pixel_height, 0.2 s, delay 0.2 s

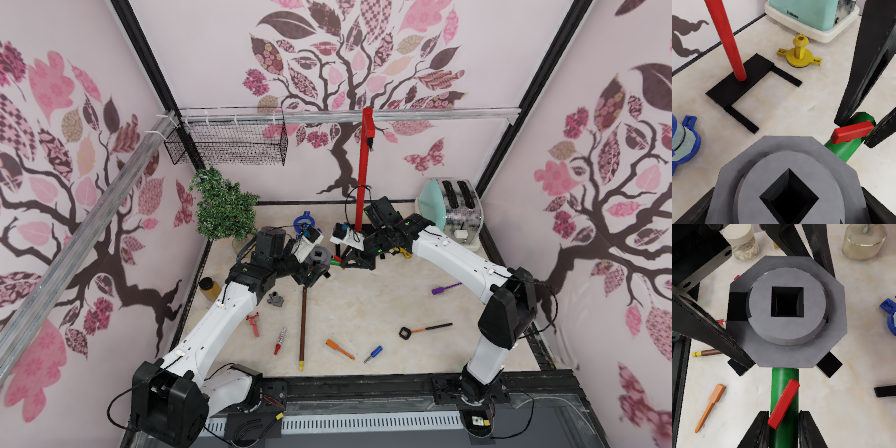R 18 665 422, -72 69 0, 10 11 99, 17. L -64 663 427, 62 58 53, 64 2 -77, 78. Camera 894, -1 76 65, 100 1 0

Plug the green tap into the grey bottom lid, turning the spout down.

R345263228495498502483 L316260230499502499459
